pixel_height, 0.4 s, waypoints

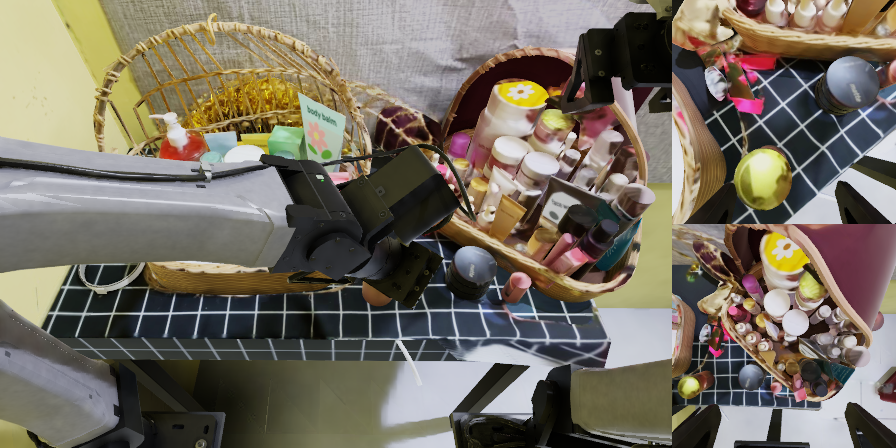R 290 247 360, -2 89 46, 100 2 1, 92. L 75 441 288, 36 83 44, 79 -2 -61, 73. Camera 551, 0 78 62, 100 0 0

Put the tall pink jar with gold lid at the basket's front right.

L383271066501486503501
